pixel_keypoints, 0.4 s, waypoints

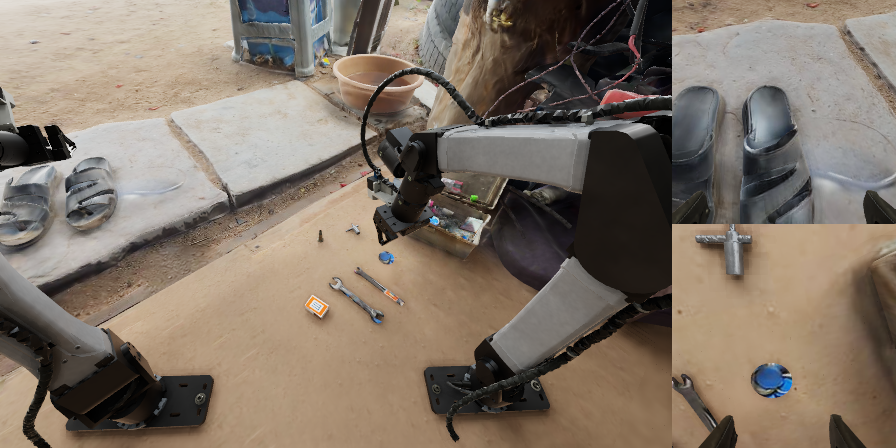R 125 26 618, -11 58 81, 87 -34 36, 55. L -597 -150 577, -26 -20 94, 94 -27 20, 93. Camera 541, 5 -66 -75

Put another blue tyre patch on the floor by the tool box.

R600436494561490517597495480 L160386500244382501176400499
